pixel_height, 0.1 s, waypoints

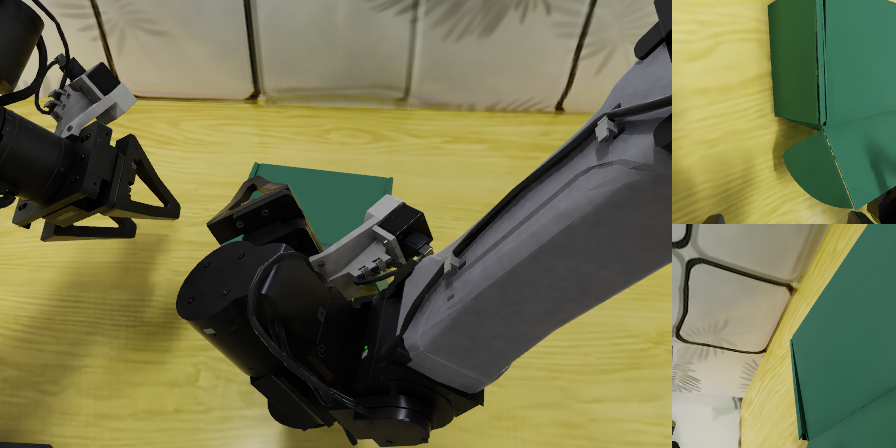R -48 402 354, -18 24 95, 37 91 -16, 92. L -172 406 372, 60 78 19, 80 -58 -17, 59. Camera 514, 0 75 67, 100 0 0

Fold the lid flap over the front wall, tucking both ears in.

R290230105501504498499 L144216108501499500501
